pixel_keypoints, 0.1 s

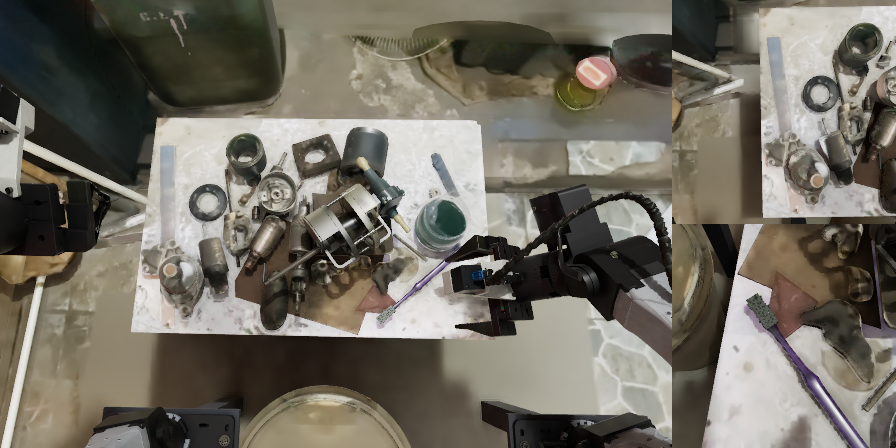R 179 98 685, -68 26 69, -8 -96 28, 93. L -293 -23 496, 3 -22 97, 100 2 -2, 93. Camera 778, -1 -27 -96

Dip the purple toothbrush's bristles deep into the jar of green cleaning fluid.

R701576501627655503615544500
